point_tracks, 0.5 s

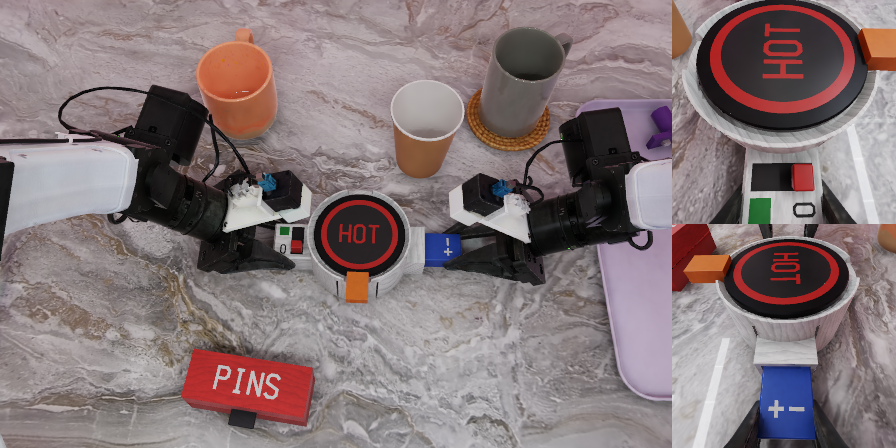R 136 28 765, -83 24 50, 2 -89 46, 34. L -60 23 773, 76 34 56, -6 89 -46, 44. Camera 723, -2 -45 -89
0: (561.5, 223.5, 0.705)
1: (457.1, 270.9, 0.753)
2: (454.3, 227.8, 0.778)
10: (191.2, 207.7, 0.706)
11: (280.6, 270.2, 0.759)
12: (285.9, 219.6, 0.788)

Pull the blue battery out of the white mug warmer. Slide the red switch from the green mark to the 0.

0: (591.6, 220.3, 0.703)
1: (487.5, 262.9, 0.763)
2: (485.7, 228.7, 0.781)
10: (190.8, 213.1, 0.709)
11: (277.1, 258.8, 0.777)
12: (278.4, 243.2, 0.787)
